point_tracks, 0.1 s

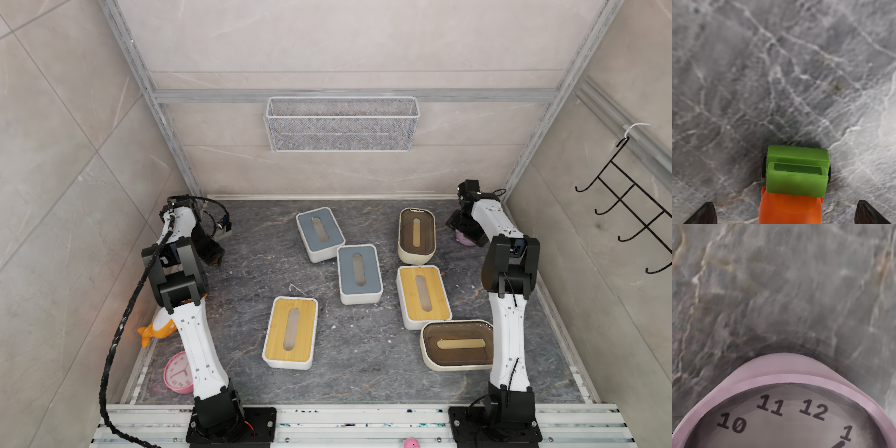R 457 39 1097, 31 41 86, 67 54 -50, 94. L -408 113 1029, -1 59 81, 84 45 -32, 70. Camera 881, 0 -65 -76
0: (470.0, 220.8, 0.994)
1: (453.9, 226.3, 1.125)
2: (483.1, 244.9, 1.068)
10: (197.5, 238.4, 0.932)
11: (220.3, 265.6, 1.015)
12: (200.5, 252.3, 1.043)

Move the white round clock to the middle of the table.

0: (470.8, 220.3, 0.994)
1: (454.5, 225.8, 1.124)
2: (482.7, 243.6, 1.071)
10: (199.0, 239.2, 0.935)
11: (220.9, 265.6, 1.020)
12: (202.1, 253.0, 1.046)
